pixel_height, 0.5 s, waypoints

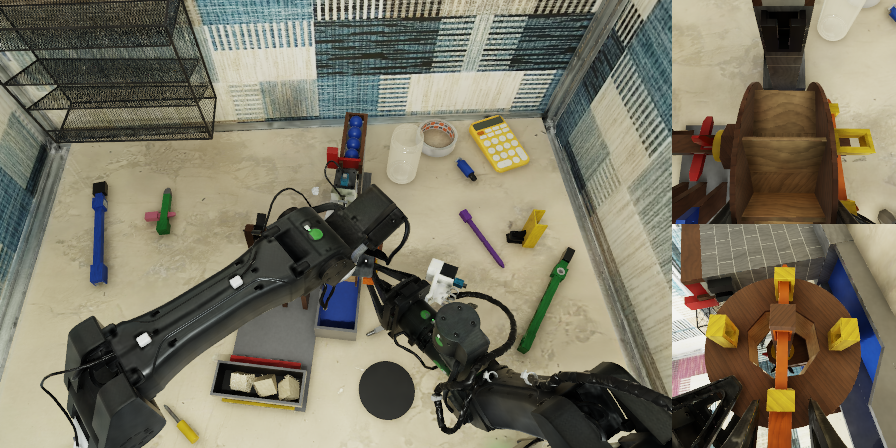R 56 704 295, -61 17 77, -2 97 -23, 35. L 4 661 329, 6 86 51, 99 0 -12, 58. Camera 827, -1 87 49, 100 1 0

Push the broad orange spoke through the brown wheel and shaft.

R375276125501499500501 L342246164502498500459
